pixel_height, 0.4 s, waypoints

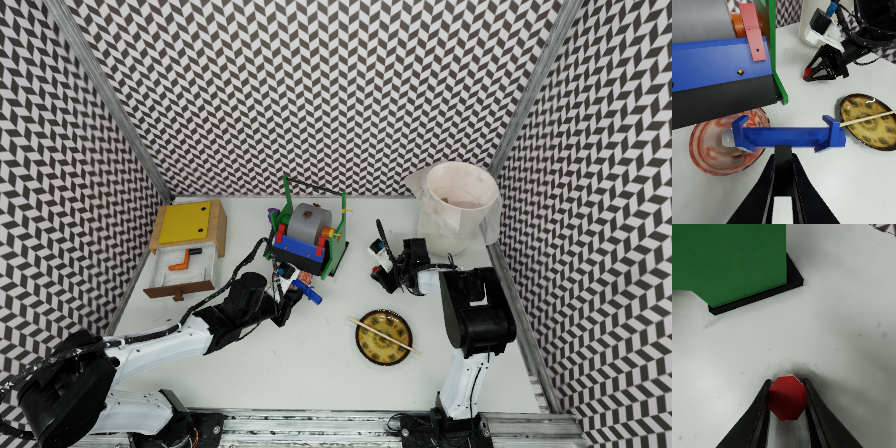R 118 870 517, -51 71 49, 69 1 72, 31. L -114 779 395, 59 57 57, 73 -8 -68, 16. Camera 887, -1 78 63, 100 1 0

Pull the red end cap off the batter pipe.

R378272019500500500521 L296296108500500500484
